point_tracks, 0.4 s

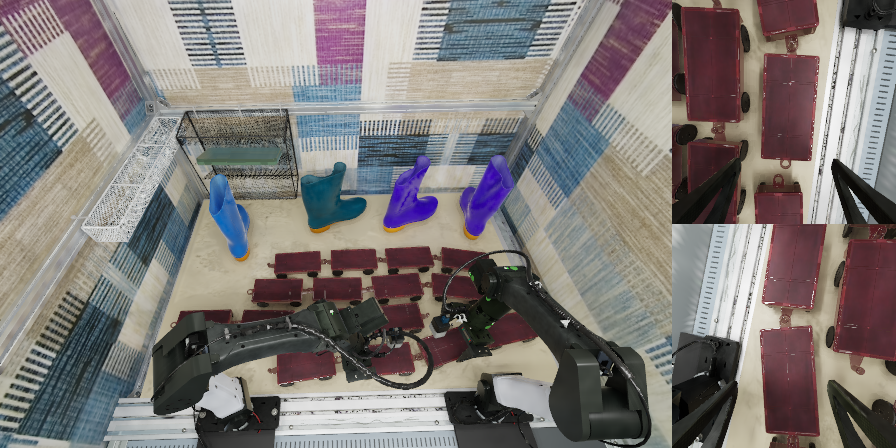R 294 297 767, -41 73 55, -23 -67 71, 92. L 70 319 745, 36 56 75, 12 76 -63, 92. Camera 879, -2 -63 -78
0: (483.2, 314.2, 0.701)
1: (463.0, 362.5, 0.728)
2: (440.8, 321.0, 0.807)
10: (348.3, 340.1, 0.656)
11: (368.8, 377.9, 0.710)
12: (360.4, 330.8, 0.781)

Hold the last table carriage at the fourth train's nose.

0: (483.9, 313.0, 0.697)
1: (463.5, 361.3, 0.725)
2: (441.1, 319.3, 0.804)
10: (316.9, 342.4, 0.654)
11: (311.0, 385.0, 0.706)
12: (306.9, 337.0, 0.777)
